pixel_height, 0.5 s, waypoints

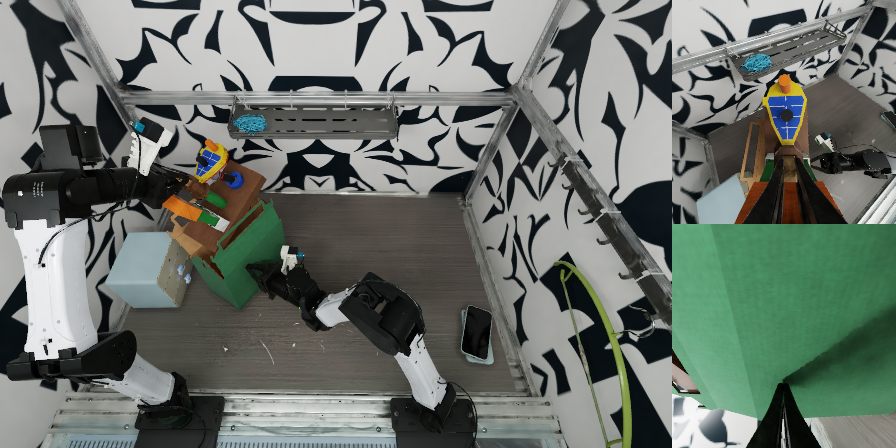R -226 756 441, -86 3 51, 3 100 -1, 0. L -313 453 474, 45 54 71, 84 -1 -54, 14. Camera 914, 1 78 62, 100 -1 0

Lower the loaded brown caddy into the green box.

R251268158500500500500 L196183454493498503486
